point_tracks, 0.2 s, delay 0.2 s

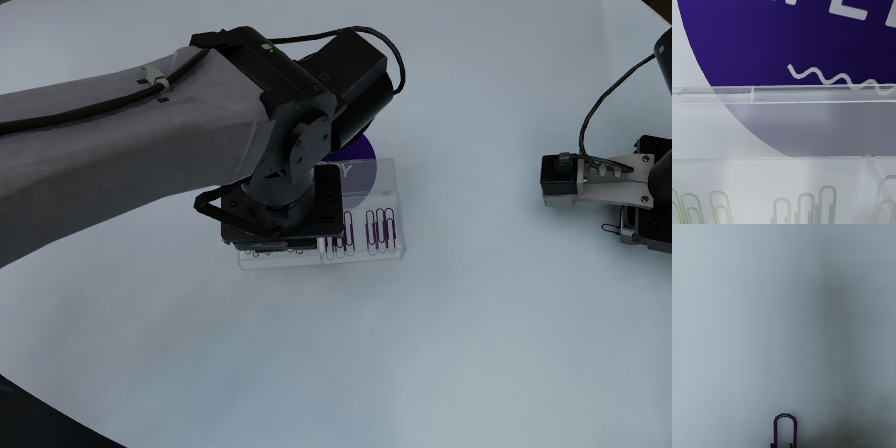R 296 4 592, 0 38 92, 21 -90 37, 15. L -46 13 581, -1 36 93, 100 -6 3, 8. Camera 567, 0 -36 -93
0: (699.0, 172.8, 0.481)
1: (630.9, 244.6, 0.585)
2: (631.6, 212.5, 0.599)
10: (279.2, 185.3, 0.469)
11: (303.2, 236.4, 0.581)
12: (274.8, 238.0, 0.580)

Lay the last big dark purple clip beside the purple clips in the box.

0: (706.7, 166.3, 0.470)
1: (635.5, 233.4, 0.577)
2: (636.1, 211.6, 0.586)
10: (275.4, 177.2, 0.456)
11: (307.9, 230.6, 0.568)
12: (264.3, 233.3, 0.567)
